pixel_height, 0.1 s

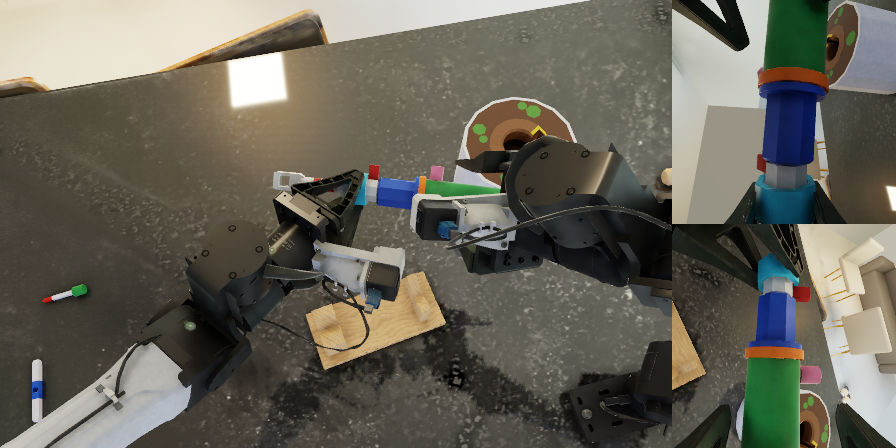R 87 557 258, -55 62 56, 12 -61 79, 72. L -27 575 280, 63 18 75, 0 97 -24, 34. Camera 844, -8 92 38, 100 8 0

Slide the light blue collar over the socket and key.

R481204306500500500499 L353188278501499498466
